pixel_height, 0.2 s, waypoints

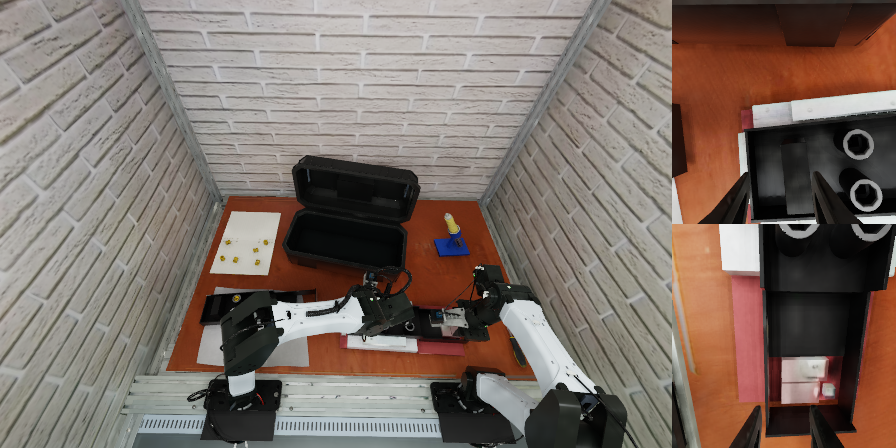R 346 803 273, -19 98 6, 3 -6 100, 31. L 83 788 320, 0 86 51, 99 8 -13, 43. Camera 895, 1 78 63, 100 -1 0

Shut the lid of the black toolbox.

R454321114503503499506 L357303120507514511501
